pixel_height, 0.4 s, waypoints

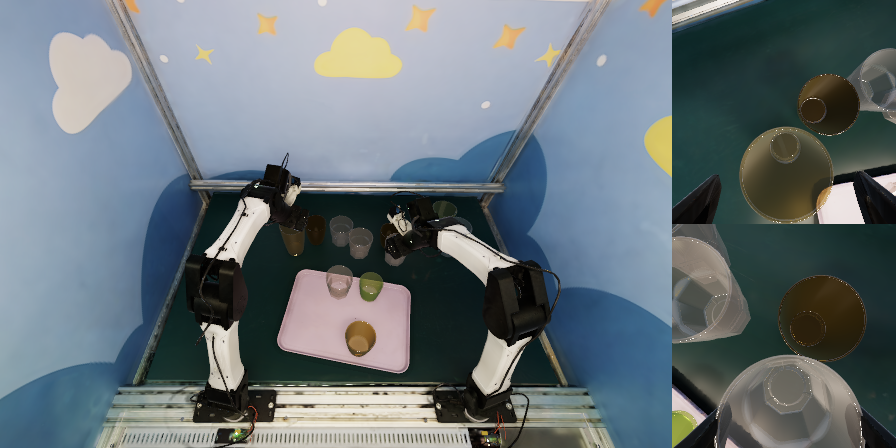R 218 775 553, -24 87 42, 87 0 49, 82. L -131 706 601, 17 87 46, 94 0 -35, 97. Camera 879, 1 77 64, 100 -2 0

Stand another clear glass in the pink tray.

R390244200502500501488 L291219173501499501501
